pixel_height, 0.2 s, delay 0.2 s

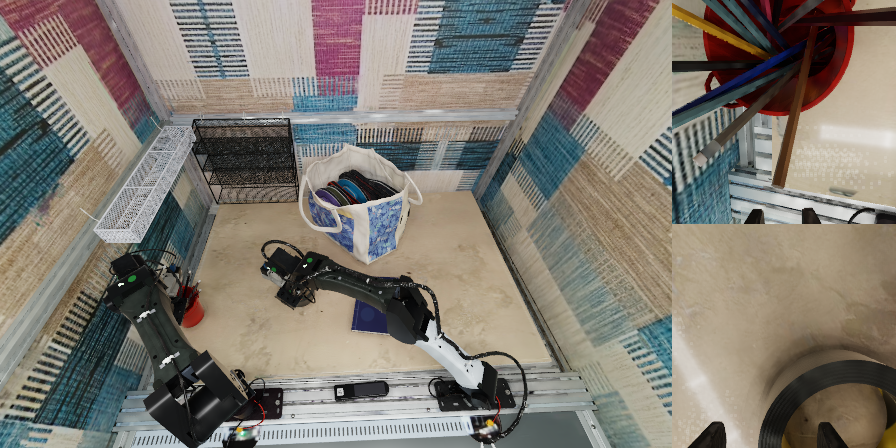R -151 818 409, -35 92 17, 45 1 89, 49. L -431 702 282, -28 95 10, 96 28 7, 20. Camera 869, 0 76 65, 100 0 0

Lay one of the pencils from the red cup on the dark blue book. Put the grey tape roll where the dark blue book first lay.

R291299027498500497499 L163322161486538499501
